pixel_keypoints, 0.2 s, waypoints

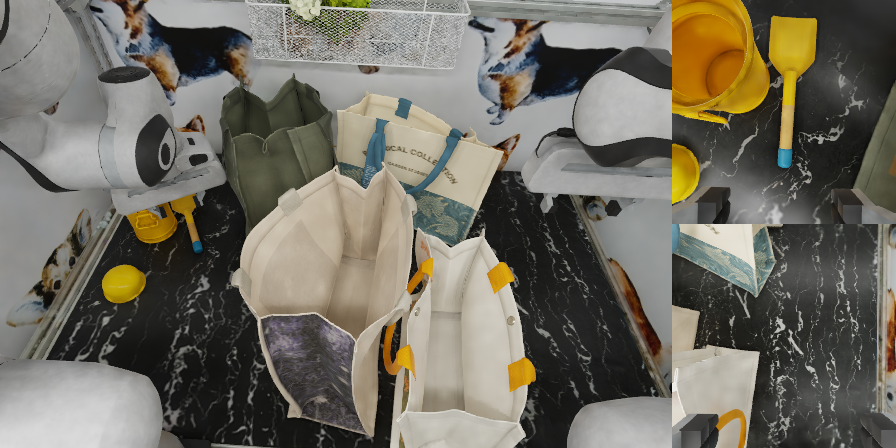R 349 -25 558, -2 65 76, 100 6 -2, 78. L -308 -34 778, -3 63 77, 88 -35 32, 57. Camera 717, 3 -64 -77

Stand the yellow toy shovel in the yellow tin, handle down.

L334445567368499555334513562
